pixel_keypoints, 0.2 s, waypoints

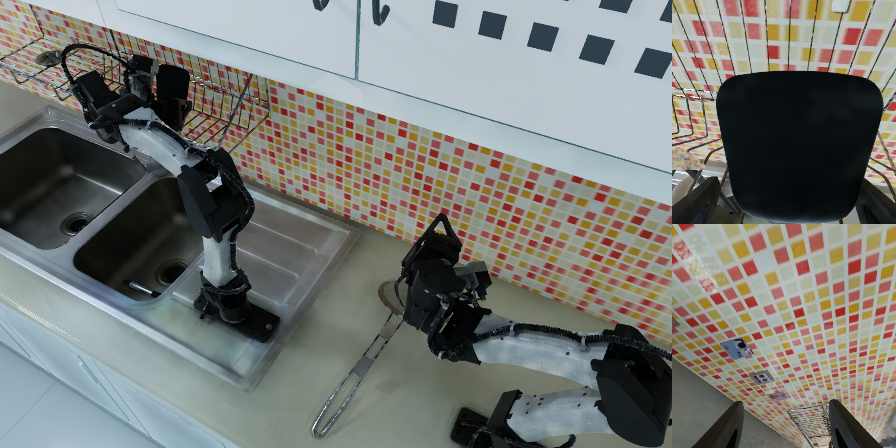R 180 9 931, 24 -75 62, -29 55 78, 59. L -365 -268 1109, 35 -48 81, 93 25 -26, 93. Camera 994, 0 -67 -74

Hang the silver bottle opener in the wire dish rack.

R590587499609488497587526502 L299342494359323490314307494
